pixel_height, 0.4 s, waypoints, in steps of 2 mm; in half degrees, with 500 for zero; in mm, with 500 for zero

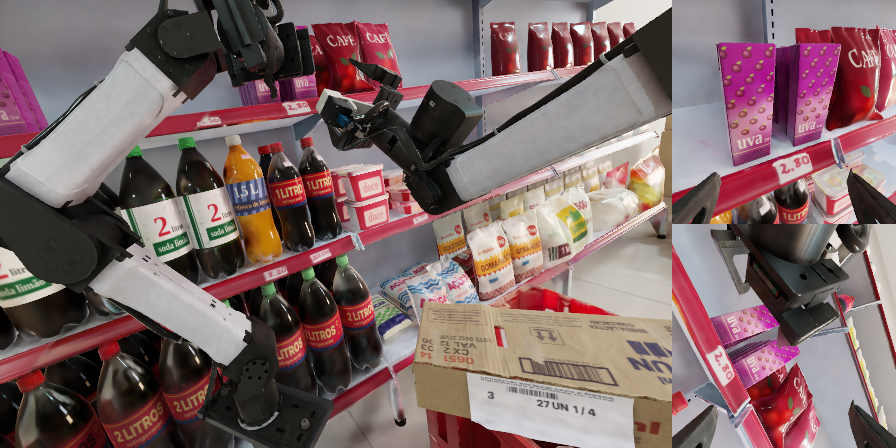R 24 -78 506, -53 -69 49, 60 -71 -36, 91. L -81 -147 542, 0 -5 100, 100 2 0, 91. Camera 813, -5 28 96, 98 19 0

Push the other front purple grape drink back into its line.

R341093445500500500501 L275067480500500500501
